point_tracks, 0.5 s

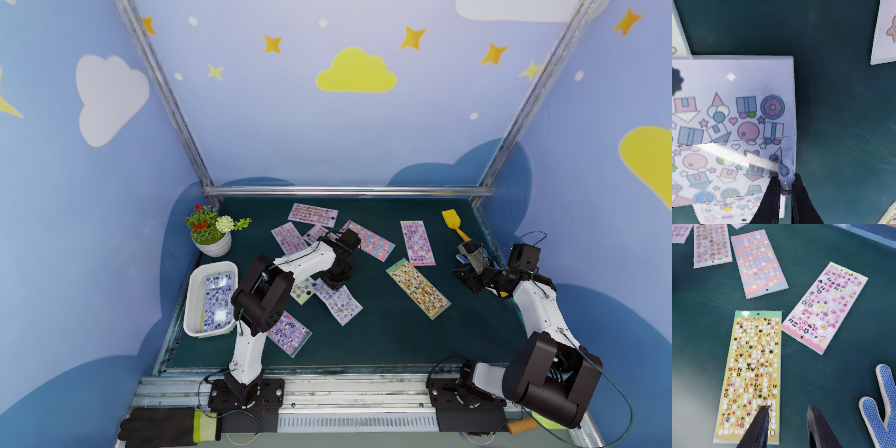R 379 143 848, -45 -5 89, 81 -44 38, 28. L 16 202 940, 12 56 82, 72 -62 31, 9. Camera 893, 1 -64 -77
0: (495.9, 279.0, 0.741)
1: (453.3, 274.0, 0.839)
2: (463.3, 266.2, 0.858)
10: (336.6, 268.0, 0.841)
11: (343.7, 279.9, 0.944)
12: (337.7, 285.7, 0.935)

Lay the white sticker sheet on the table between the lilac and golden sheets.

0: (495.8, 279.0, 0.741)
1: (453.4, 274.0, 0.839)
2: (463.3, 266.3, 0.857)
10: (347.2, 266.8, 0.868)
11: (352.6, 278.0, 0.972)
12: (348.3, 282.4, 0.965)
